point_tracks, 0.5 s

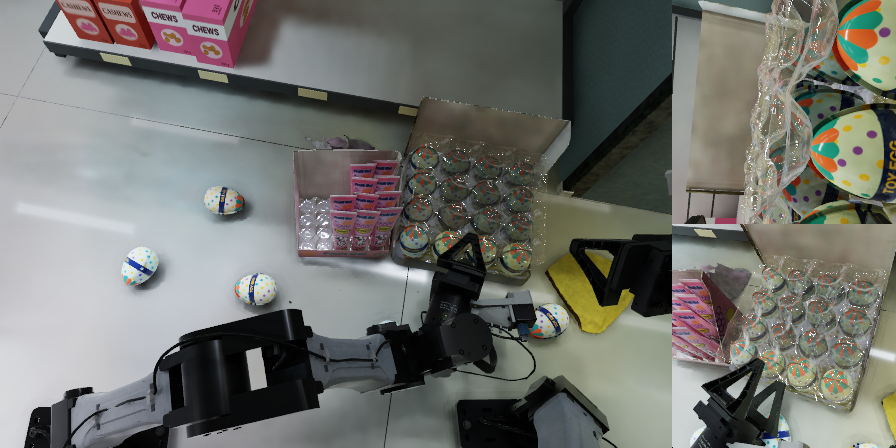R 307 25 533, -34 -36 87, 93 -4 35, 92. L 204 46 741, 40 -77 50, 11 58 81, 72. Camera 785, 3 -39 -92
0: (725.7, 299.9, 0.429)
1: (574.1, 249.1, 0.513)
2: (648.1, 243.5, 0.553)
10: (445.4, 321.2, 0.681)
11: (464.8, 268.6, 0.778)
12: (471.8, 236.9, 0.703)

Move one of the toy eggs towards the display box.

0: (725.7, 299.9, 0.429)
1: (574.0, 249.2, 0.513)
2: (648.0, 243.4, 0.553)
10: (443.2, 342.7, 0.659)
11: (466.2, 286.6, 0.755)
12: (471.9, 255.5, 0.681)
